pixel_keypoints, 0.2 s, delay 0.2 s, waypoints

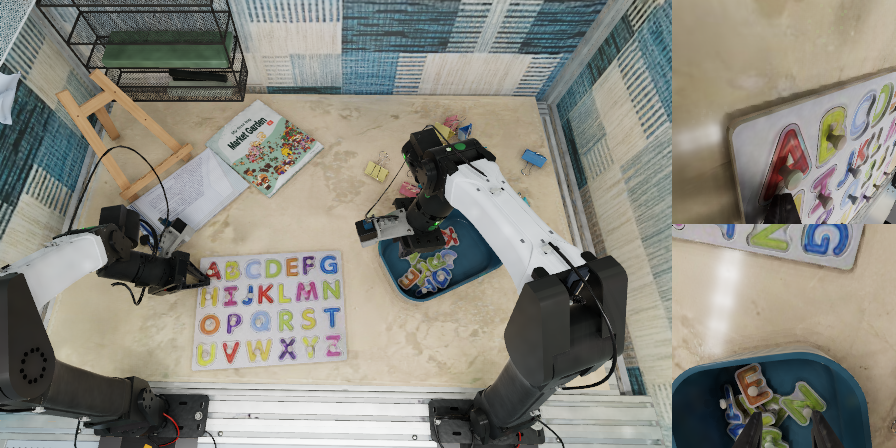R 123 42 731, -25 53 81, -25 -84 48, 28. L -273 117 794, 65 28 71, 76 -30 -58, 0. Camera 791, -1 -40 -92

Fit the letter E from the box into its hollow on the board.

R604494481583569476571533483 L312571508369590512364593511
